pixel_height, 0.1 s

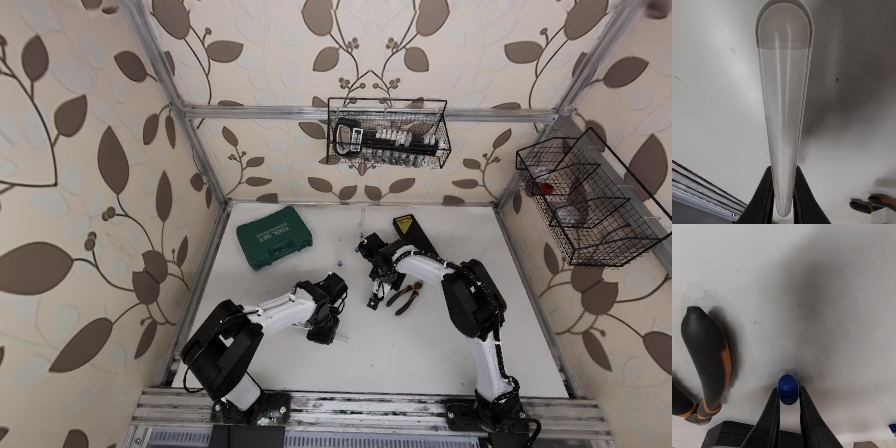R 161 901 469, 12 97 21, -86 0 51, 14. L -28 878 287, 21 98 -6, 29 0 96, 14. Camera 918, -1 78 63, 100 1 0

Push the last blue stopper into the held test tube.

R388282019500501500486 L330335040500500500486
